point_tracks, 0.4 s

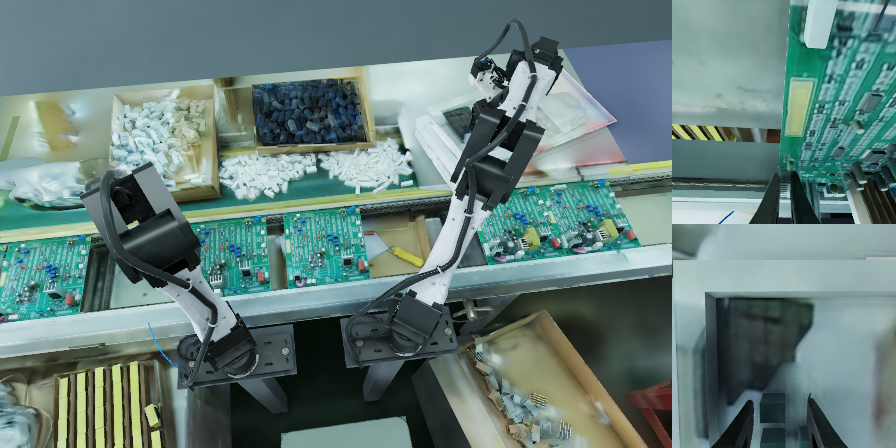R 336 -233 998, -16 13 98, 91 -36 20, 35. L -319 117 913, 8 71 70, 98 -19 9, 7. Camera 1106, 1 -49 -87
0: (509.5, 102.9, 0.881)
1: (470.5, 127.4, 0.993)
2: (490.8, 119.9, 1.004)
10: (165.9, 240.5, 0.830)
11: (192.0, 277.9, 0.915)
12: (179.4, 280.5, 0.912)

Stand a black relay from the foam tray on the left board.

0: (507.3, 106.0, 0.887)
1: (468.1, 130.8, 0.998)
2: (488.4, 123.6, 1.010)
10: (165.8, 240.6, 0.829)
11: (190.4, 278.3, 0.914)
12: (180.9, 280.2, 0.912)
